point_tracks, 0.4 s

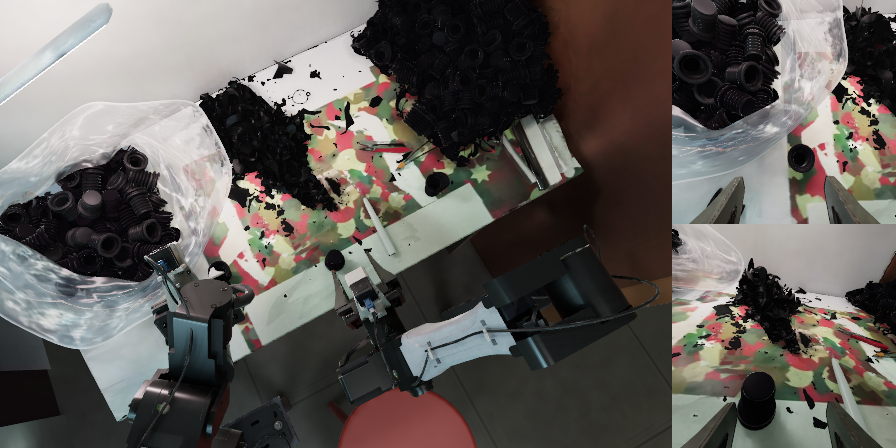R 29 74 757, -42 -80 42, 88 -48 -2, 64. L -208 89 660, -34 -44 83, 90 -42 14, 58. Camera 798, 0 -29 -96
0: (386.2, 330.7, 0.706)
1: (331.6, 278.8, 0.758)
2: (374.8, 255.6, 0.756)
10: (203.5, 336.1, 0.560)
11: (221.0, 272.1, 0.665)
12: (171.8, 295.3, 0.654)

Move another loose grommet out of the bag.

0: (415.0, 327.0, 0.672)
1: (358.6, 271.5, 0.726)
2: (401.1, 252.9, 0.736)
10: (248.4, 340.0, 0.628)
11: (240.0, 274.7, 0.719)
12: (199.4, 304.0, 0.705)
